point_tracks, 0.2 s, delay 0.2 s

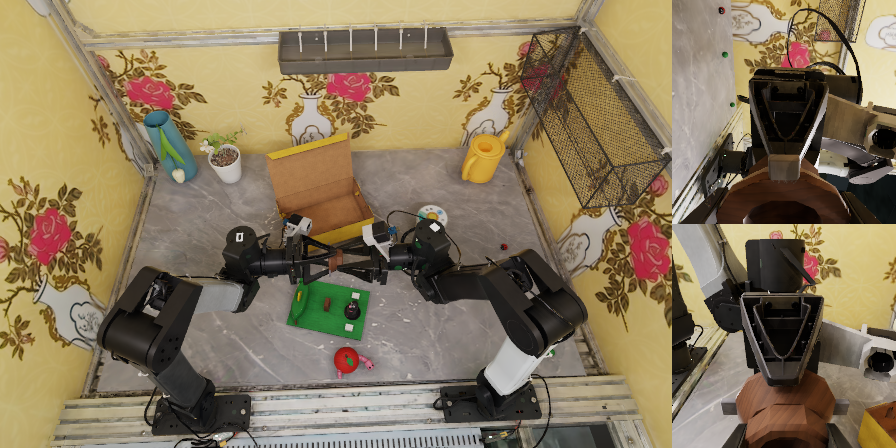R 15 74 823, -100 5 1, -3 -82 57, 39. L -12 76 822, 100 -4 2, -1 -57 -82, 60. Camera 919, -2 -55 -84
0: (399.6, 256.2, 0.822)
1: (343.8, 271.1, 0.806)
2: (342.6, 246.7, 0.840)
10: (273.7, 261.9, 0.819)
11: (329.9, 250.1, 0.789)
12: (330.6, 268.5, 0.854)

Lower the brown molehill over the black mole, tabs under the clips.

0: (399.6, 256.2, 0.822)
1: (343.7, 269.2, 0.809)
2: (342.7, 248.5, 0.837)
10: (273.7, 262.0, 0.819)
11: (329.9, 251.0, 0.792)
12: (330.6, 267.7, 0.851)
